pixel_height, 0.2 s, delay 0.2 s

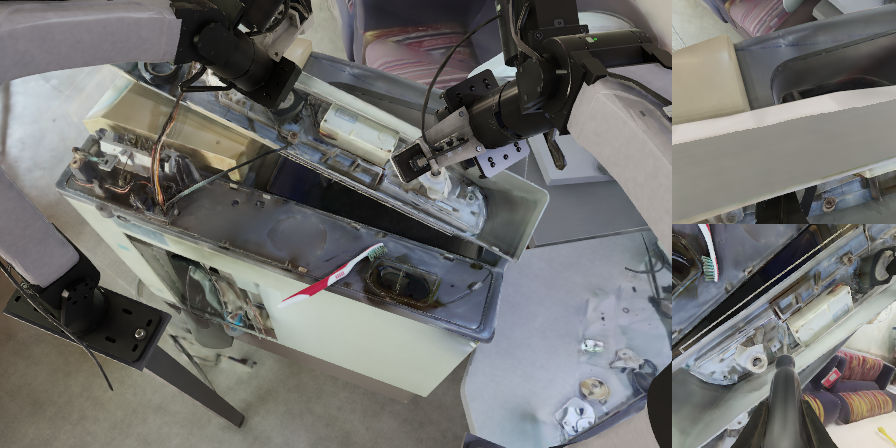R 133 523 376, -32 88 36, -47 -48 74, 24. L -79 592 515, 29 87 40, 81 0 -59, 0. Camera 705, 0 89 45, 100 0 0

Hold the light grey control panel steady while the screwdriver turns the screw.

R446137184502501500476 L278095104498499503501
